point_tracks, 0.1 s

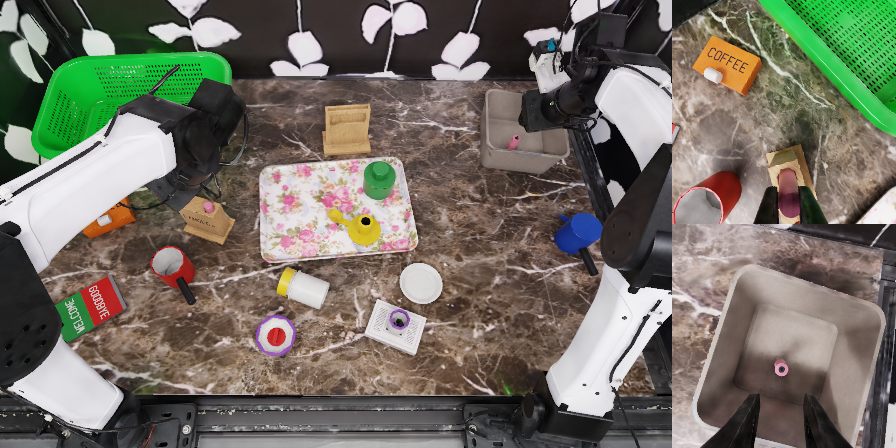R 372 -199 774, 0 -3 100, 99 -14 -1, 31. L -264 -66 682, -47 11 88, 56 -73 39, 15. Camera 719, 1 -45 -89
0: (569.2, 101.2, 0.654)
1: (519.8, 120.3, 0.774)
2: (546.8, 116.5, 0.774)
10: (188.4, 167.4, 0.577)
11: (184.7, 177.1, 0.689)
12: (169.8, 191.5, 0.675)

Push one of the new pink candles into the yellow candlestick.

0: (569.1, 101.1, 0.654)
1: (519.6, 120.3, 0.774)
2: (547.1, 116.5, 0.774)
10: (178.9, 155.3, 0.544)
11: (174.1, 169.2, 0.653)
12: (165.1, 177.9, 0.646)
